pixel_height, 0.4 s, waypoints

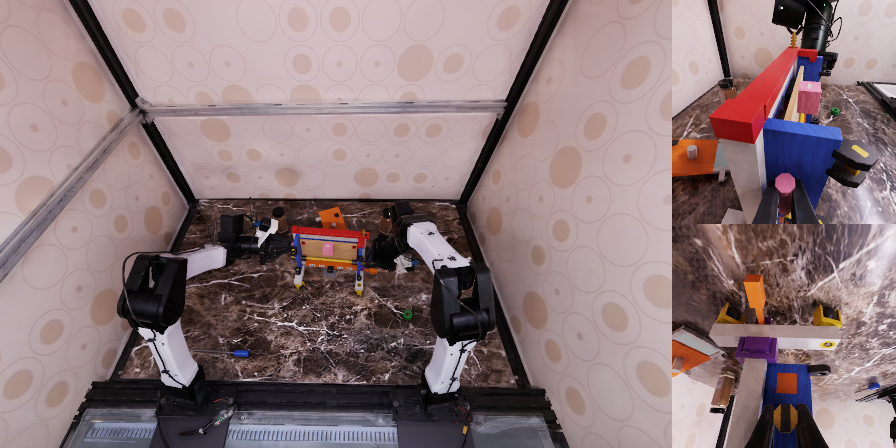R 94 763 482, -53 84 10, -13 4 -99, 14. L -148 717 512, 99 15 6, 7 -3 -100, 11. Camera 885, -1 77 64, 100 1 0

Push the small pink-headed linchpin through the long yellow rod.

R369262123500501500498 L290248160499500500489
